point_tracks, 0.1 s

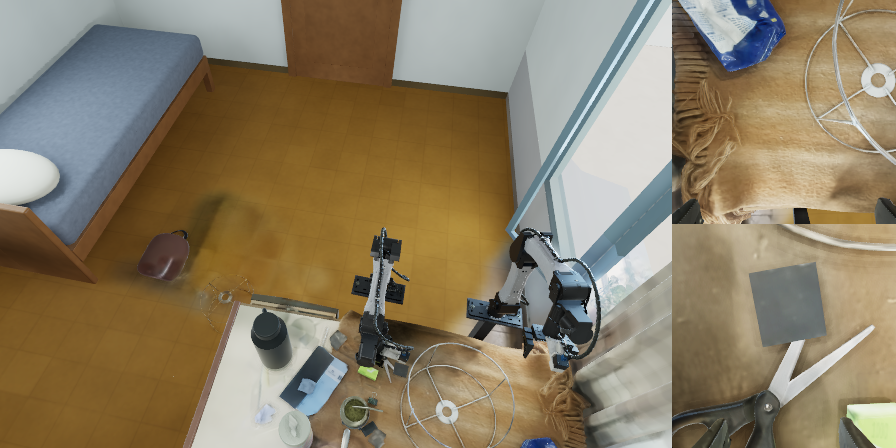R 170 474 1452, 34 65 68, -43 75 -51, 61. L 605 391 1196, -10 89 44, -97 -18 14, 93. Camera 1500, 0 -59 -81
0: (374.6, 341.7, 1.371)
1: (388.0, 347.0, 1.473)
2: (379.6, 367.7, 1.432)
10: (556.6, 325.3, 1.143)
11: (522.7, 353.1, 1.203)
12: (563.0, 361.8, 1.188)

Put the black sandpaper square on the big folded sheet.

0: (375.7, 345.3, 1.365)
1: (387.5, 349.4, 1.470)
2: (381.3, 371.2, 1.425)
10: (556.6, 325.3, 1.143)
11: (522.6, 353.1, 1.204)
12: (563.0, 361.8, 1.188)
